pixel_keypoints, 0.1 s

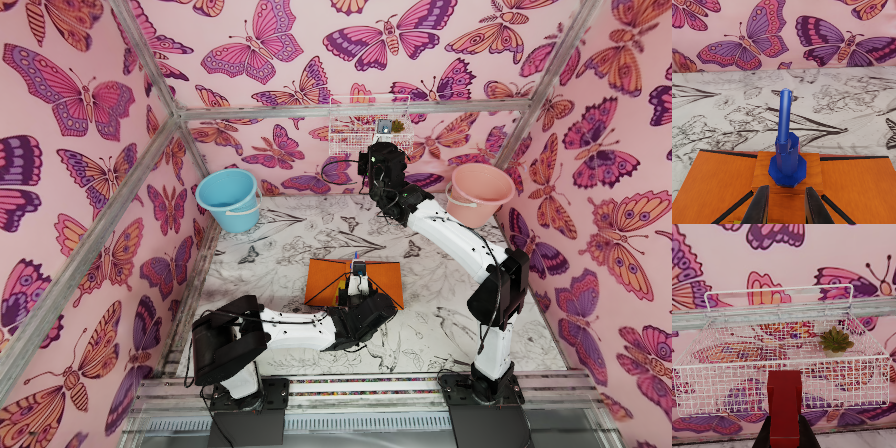R 109 -210 753, 4 -73 68, 100 4 -1, 12. L 57 143 790, 0 -59 81, 100 0 0, 20. Camera 872, -2 -63 -78

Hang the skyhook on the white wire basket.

R542420543536383542543384542 L523627500528575500511575500
